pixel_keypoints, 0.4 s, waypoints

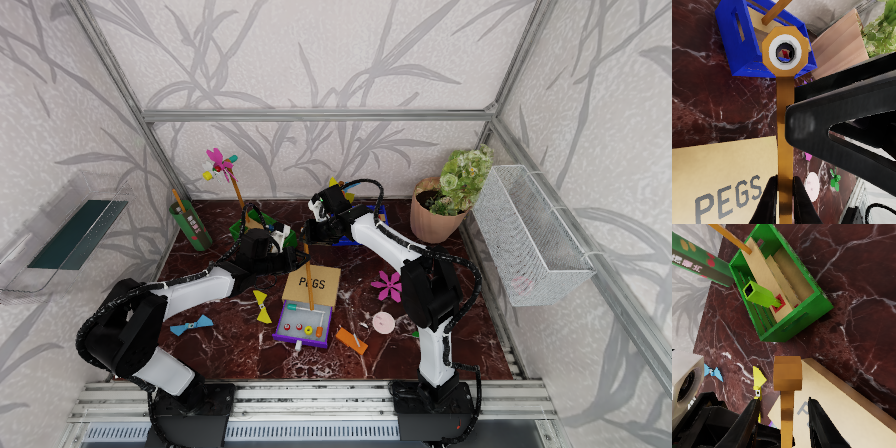R -88 44 874, -63 27 73, 77 9 64, 35. L -93 102 864, 74 -5 68, 63 -30 -71, 9. Camera 878, 0 -65 -76

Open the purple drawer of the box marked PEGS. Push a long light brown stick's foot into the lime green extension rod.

R496508505463524503481525508 L434559500471549504468552496
